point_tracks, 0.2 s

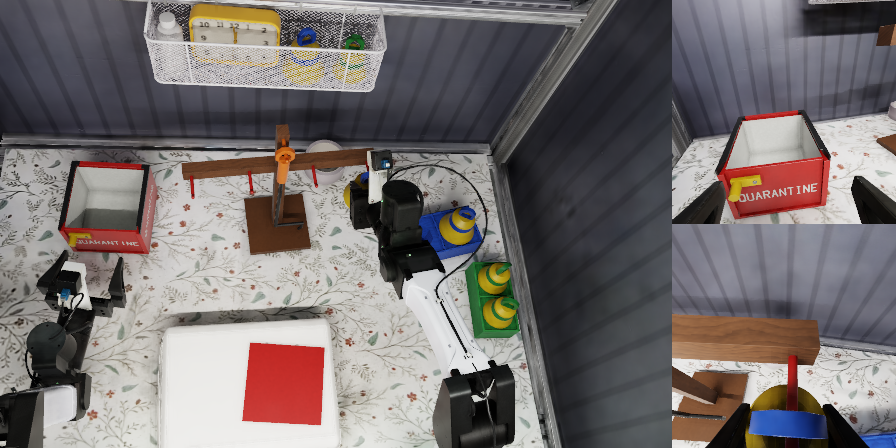R 59 -73 1129, -25 -58 77, 97 -15 20, 52. L -435 68 1075, 8 -90 44, 98 15 14, 92. Camera 1205, 12 -42 -90
0: (387.5, 222.2, 1.036)
1: (348.9, 187.7, 1.122)
2: (385.8, 182.5, 1.136)
10: (74.0, 327.3, 1.023)
11: (124.2, 266.4, 1.083)
12: (59.2, 257.4, 1.067)

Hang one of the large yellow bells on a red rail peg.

0: (385.9, 218.4, 1.045)
1: (358.3, 183.1, 1.135)
2: (373.9, 180.9, 1.141)
